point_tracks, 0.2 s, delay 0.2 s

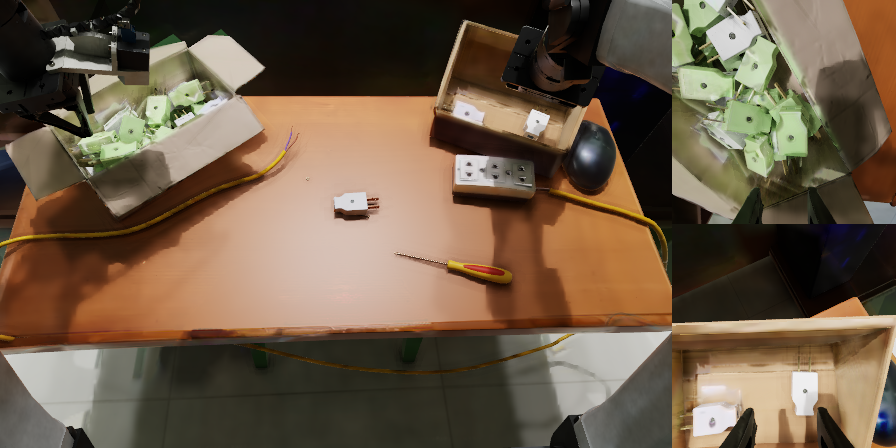R 269 -185 618, 24 -8 97, 90 38 -20, 41. L -289 -121 540, 10 44 89, 18 87 -45, 31. Camera 564, 1 -46 -89
0: (561.6, 58.3, 0.502)
1: (518.8, 75.1, 0.624)
2: (565.0, 90.0, 0.611)
10: (6.6, 33.5, 0.433)
11: (80.9, 135.4, 0.528)
12: (83.9, 101.1, 0.551)

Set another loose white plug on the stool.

0: (561.4, 24.2, 0.462)
1: (495.9, 76.6, 0.583)
2: (545.3, 87.0, 0.578)
10: (75.6, 10.6, 0.453)
11: (146.5, 100.7, 0.555)
12: (134.6, 85.3, 0.568)
